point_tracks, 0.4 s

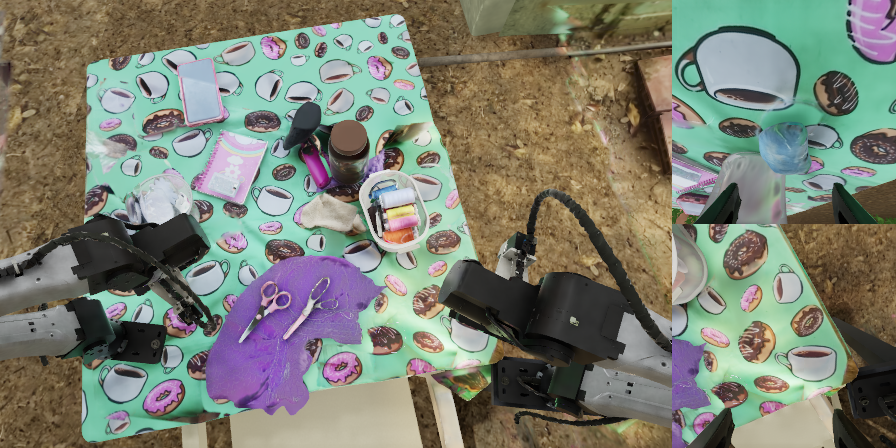R 220 129 663, 0 11 99, 92 38 -4, 67. L -300 65 772, -13 3 99, -83 55 -13, 62. Camera 810, -1 -33 -94
0: (510.2, 315.6, 0.544)
1: (452.7, 296.4, 0.665)
2: (505.4, 318.5, 0.661)
10: (148.7, 264.4, 0.653)
11: (148.5, 273.0, 0.767)
12: (188.6, 247.5, 0.777)

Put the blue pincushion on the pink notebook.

0: (510.3, 315.5, 0.544)
1: (452.6, 296.3, 0.665)
2: (505.5, 318.5, 0.661)
10: (144.0, 266.6, 0.651)
11: (145.5, 270.4, 0.767)
12: (186.6, 247.5, 0.774)
